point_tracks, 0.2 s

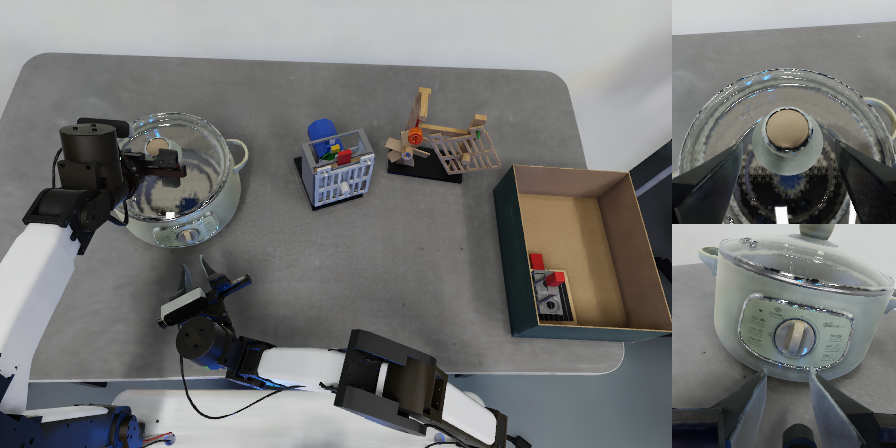R -254 78 792, -42 -72 56, 89 -44 11, 29. L -315 -116 740, 0 -44 90, 100 6 4, 67. Camera 852, 6 -42 -90
0: (212.5, 323.1, 0.726)
1: (182.3, 273.2, 0.790)
2: (207.5, 261.0, 0.795)
10: (117.4, 180.0, 0.632)
11: (175.1, 157.0, 0.741)
12: (122.8, 153.4, 0.738)

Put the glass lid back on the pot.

0: (212.4, 323.2, 0.726)
1: (182.0, 273.5, 0.790)
2: (207.7, 260.9, 0.795)
10: (115.2, 181.7, 0.625)
11: (173.8, 158.9, 0.735)
12: (120.4, 155.3, 0.731)
